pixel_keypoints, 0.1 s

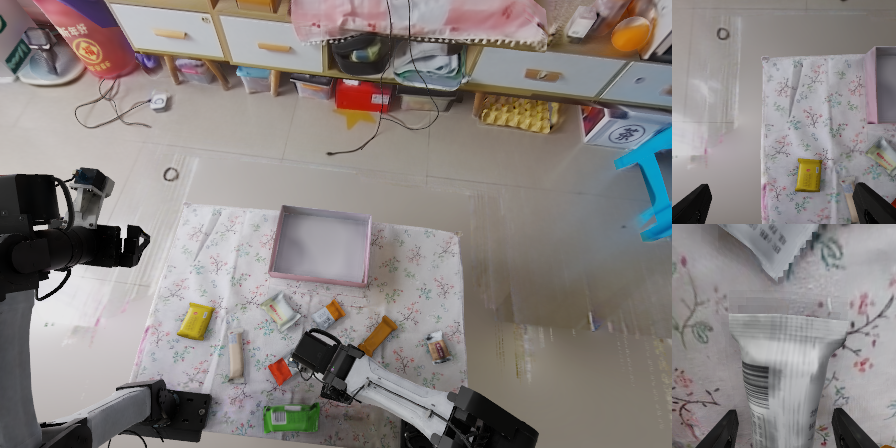R 11 344 842, -3 40 91, 25 -88 40, 64. L -386 23 651, 3 -8 100, 99 12 -2, 95. Camera 920, 2 -41 -91

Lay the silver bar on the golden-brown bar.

R507721498501751500509698497
